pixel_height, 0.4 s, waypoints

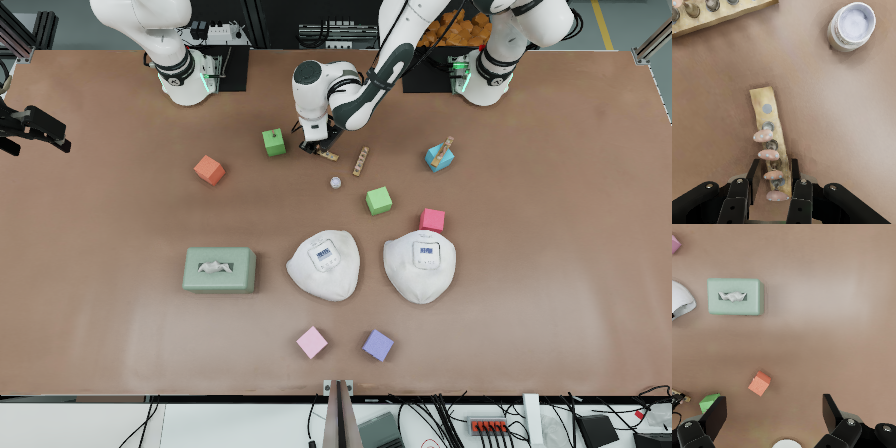R -517 550 327, 4 100 3, -100 4 -4, 89. L -65 1042 630, 1 100 0, -60 1 -80, 32. Camera 1065, 0 95 32, 100 0 0

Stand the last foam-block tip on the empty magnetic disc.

L316147027499501500501
